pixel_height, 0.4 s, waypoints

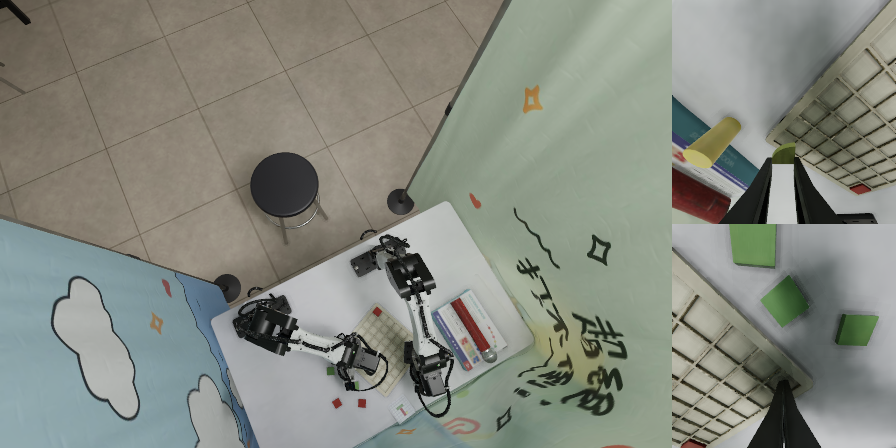R 32 1341 -97, 1 100 -7, -99 0 -14, 0. L 270 1301 -91, 12 99 4, -99 11 8, 23. Camera 1358, 0 97 25, 100 0 0

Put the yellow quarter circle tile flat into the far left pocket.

R345351014 L424349056503544491493
